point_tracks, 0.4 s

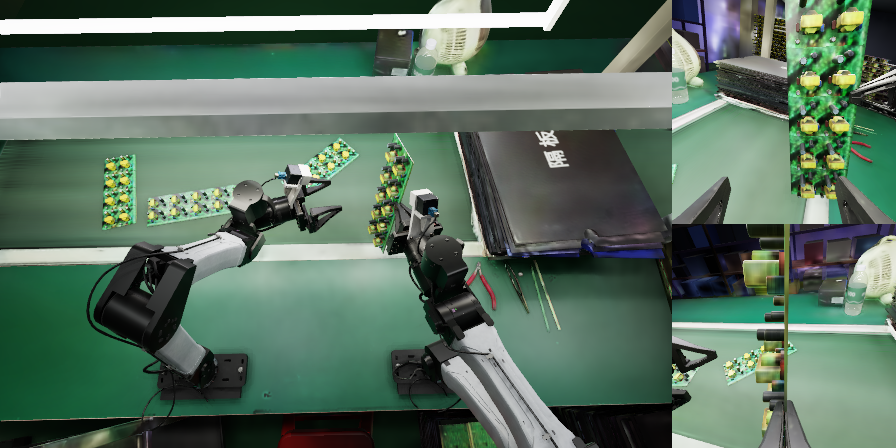R 131 -34 697, -27 -77 58, 96 -17 22, 3. L -11 -63 753, 95 -28 17, 33 78 -53, 77. Camera 859, 0 -40 -92
0: (422.5, 255.2, 0.628)
1: (393.4, 208.7, 0.694)
2: (403.6, 207.0, 0.699)
10: (279.3, 210.4, 0.732)
11: (338.0, 212.6, 0.727)
12: (324.4, 180.8, 0.779)

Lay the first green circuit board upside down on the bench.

0: (429.0, 254.8, 0.601)
1: (398.7, 207.0, 0.670)
2: (408.0, 203.0, 0.667)
10: (267.5, 205.0, 0.735)
11: (325.8, 211.3, 0.745)
12: (312.7, 179.0, 0.793)
